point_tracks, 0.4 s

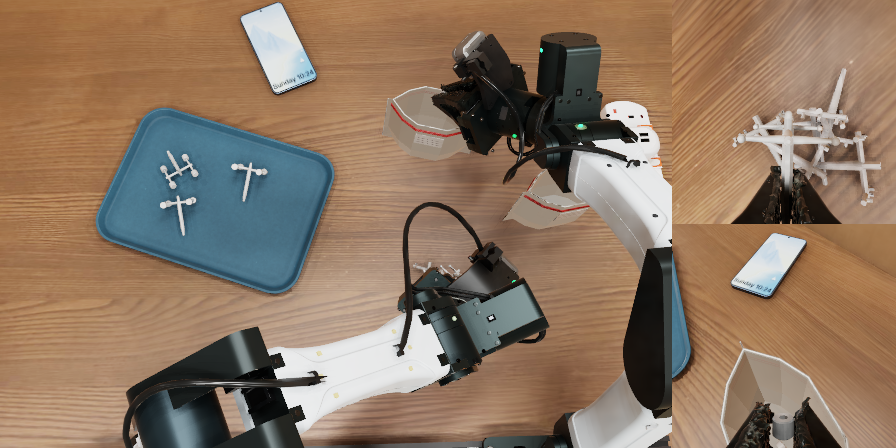R 144 -166 852, -63 -33 70, 66 -70 26, 8. L 138 90 849, 11 -19 98, 73 69 5, 4. Camera 900, 0 -32 -95
0: (521.1, 117.6, 0.768)
1: (438.9, 104.5, 0.849)
2: (452.0, 90.7, 0.856)
10: (446.6, 324.3, 0.732)
11: (447.9, 298.9, 0.849)
12: (434.9, 286.6, 0.848)

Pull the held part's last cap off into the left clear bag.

0: (520.8, 116.3, 0.766)
1: (440.5, 100.9, 0.848)
2: (450.0, 91.0, 0.853)
10: (450.8, 320.0, 0.739)
11: (446.0, 299.3, 0.858)
12: (434.6, 289.7, 0.857)
